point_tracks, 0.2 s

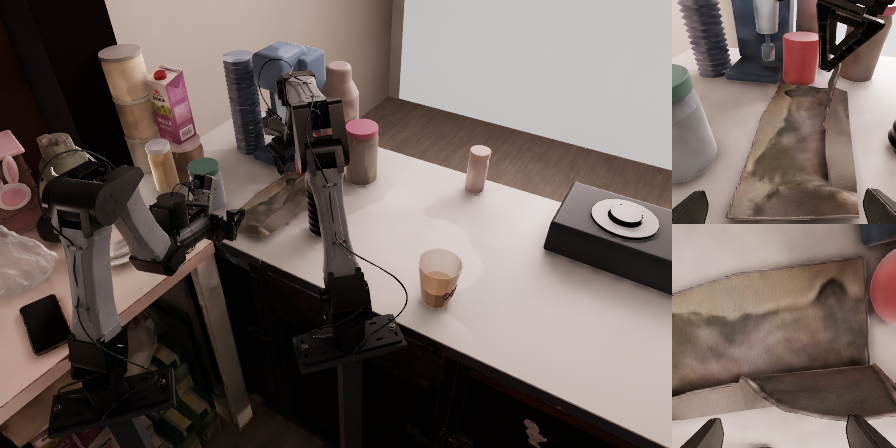R -112 -149 1326, -16 64 75, 71 -45 54, 70. L -259 -34 1212, 41 -41 81, 91 23 -34, 91. Camera 837, -2 -77 -63
0: (296.8, 128.4, 1.236)
1: (278.3, 172.3, 1.302)
2: (305.1, 158.6, 1.350)
10: (191.6, 231.2, 1.114)
11: (244.9, 214.8, 1.193)
12: (204.8, 204.2, 1.231)

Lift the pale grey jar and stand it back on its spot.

0: (296.8, 128.4, 1.236)
1: (278.2, 172.3, 1.302)
2: (305.2, 158.5, 1.351)
10: (173.3, 224.1, 1.120)
11: (225.2, 207.2, 1.206)
12: (183.5, 198.2, 1.237)
